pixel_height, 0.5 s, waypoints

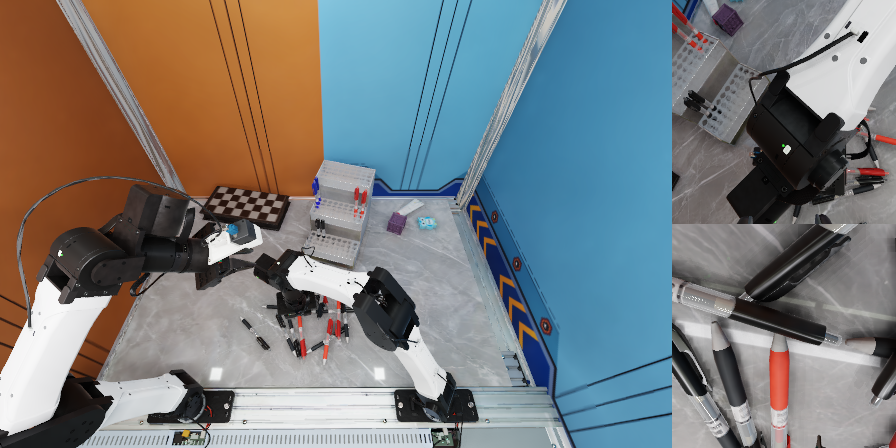R -106 811 346, 2 100 -1, 98 -1 19, 27. L -170 473 314, 63 68 39, 26 29 -92, 28. Camera 878, 0 76 65, 100 0 0

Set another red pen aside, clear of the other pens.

R299319012500500501501 L248258404500500500501
